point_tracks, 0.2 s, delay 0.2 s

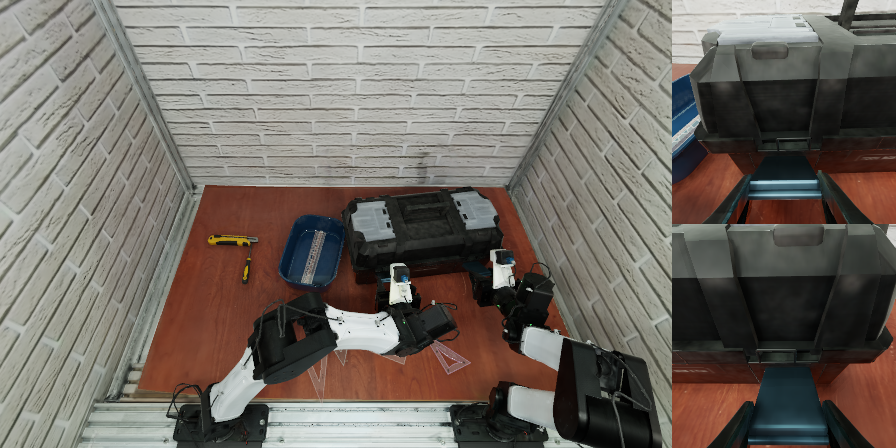R 388 133 891, -14 -43 89, 99 -10 11, 47. L 137 149 858, -13 -56 82, 99 -8 10, 48. Camera 878, 0 -62 -78
0: (509.0, 303.0, 0.784)
1: (469.9, 275.5, 0.887)
2: (493.7, 272.5, 0.894)
10: (402.9, 319.5, 0.760)
11: (402.3, 281.0, 0.862)
12: (376.3, 283.6, 0.855)

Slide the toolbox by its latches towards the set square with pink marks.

0: (509.5, 302.1, 0.783)
1: (471.6, 274.1, 0.887)
2: (494.0, 271.3, 0.893)
10: (403.5, 318.5, 0.760)
11: (401.8, 279.7, 0.860)
12: (377.4, 282.5, 0.854)
